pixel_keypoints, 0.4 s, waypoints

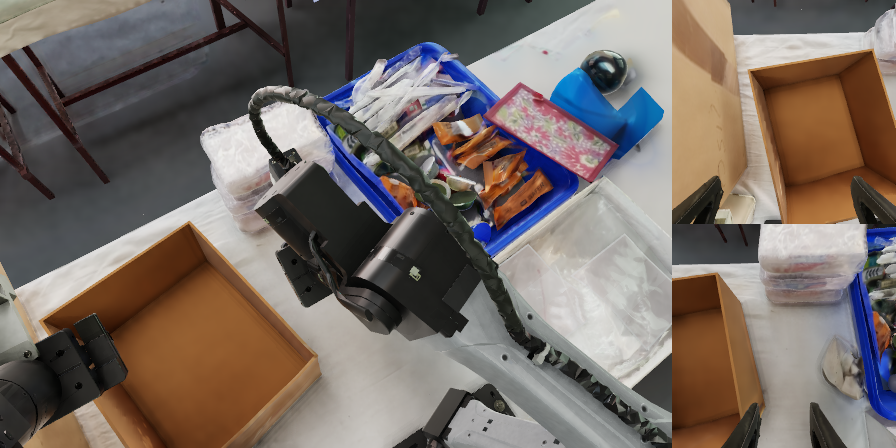R -26 28 572, -28 -6 96, 86 -47 22, 36. L -272 139 480, -22 2 97, 86 -46 21, 93. Camera 795, 0 -44 -90

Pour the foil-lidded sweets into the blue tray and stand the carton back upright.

done
